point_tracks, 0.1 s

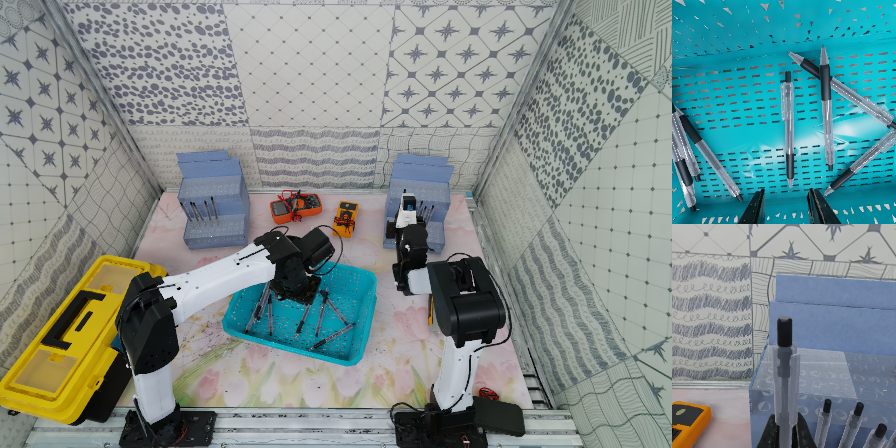R 191 -47 957, 4 -77 63, 100 0 -6, 8. L -88 180 840, 5 49 87, 94 28 -21, 28. Camera 888, 1 -63 -78
0: (406.5, 241.4, 0.881)
1: (397.7, 207.7, 0.958)
2: (407.7, 207.7, 0.956)
10: (293.8, 278.7, 0.736)
11: (309.9, 298.5, 0.835)
12: (292.6, 292.4, 0.845)

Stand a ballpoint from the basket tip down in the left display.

0: (407.1, 236.1, 0.891)
1: (399.7, 203.3, 0.968)
2: (406.6, 203.2, 0.967)
10: (296.2, 282.0, 0.754)
11: (310.7, 300.4, 0.854)
12: (295.5, 295.3, 0.862)
